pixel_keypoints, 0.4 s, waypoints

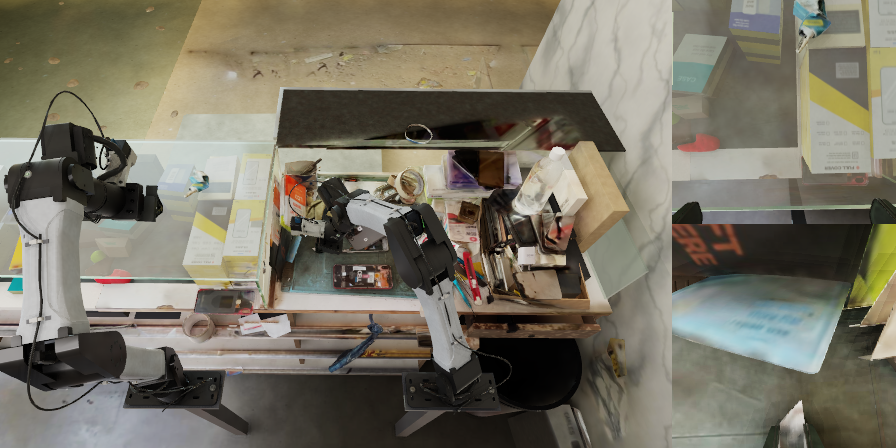R -47 67 1068, -43 49 76, 9 -81 58, 14. L -401 -32 763, 1 10 99, 100 1 -1, 92. Camera 938, 1 -56 -83

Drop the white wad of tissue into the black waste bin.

R501479446484522451484511448 L264461500
